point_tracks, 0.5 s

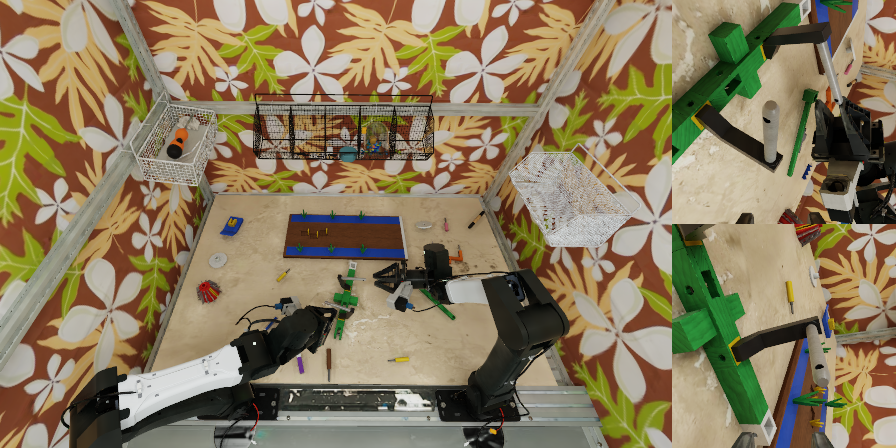R 126 169 876, -95 7 29, -22 -84 -50, 28. L -13 242 760, 58 -14 81, 29 -89 -36, 27. Camera 874, 1 -63 -78
0: (418.6, 279.1, 0.841)
1: (378.6, 285.5, 0.888)
2: (376.4, 273.9, 0.864)
10: (300.4, 336.8, 0.663)
11: (333.8, 309.2, 0.752)
12: (328.7, 323.0, 0.768)

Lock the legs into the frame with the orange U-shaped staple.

0: (431.8, 281.2, 0.824)
1: (390.8, 283.9, 0.882)
2: (390.0, 269.7, 0.870)
10: (288.7, 333.1, 0.676)
11: (325.4, 316.0, 0.765)
12: (314.2, 324.9, 0.785)
